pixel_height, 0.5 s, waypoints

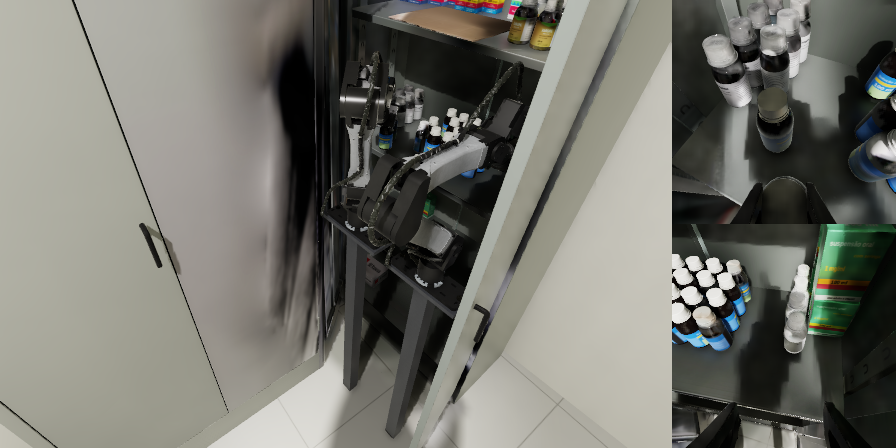R 420 499 807, 55 52 65, 77 0 -64, 56. L 169 576 1185, 37 53 76, 90 -1 -43, 29. Camera 696, 0 66 75, 100 0 0

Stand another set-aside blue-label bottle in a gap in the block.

R509159197500500500501 L388084245541501480471
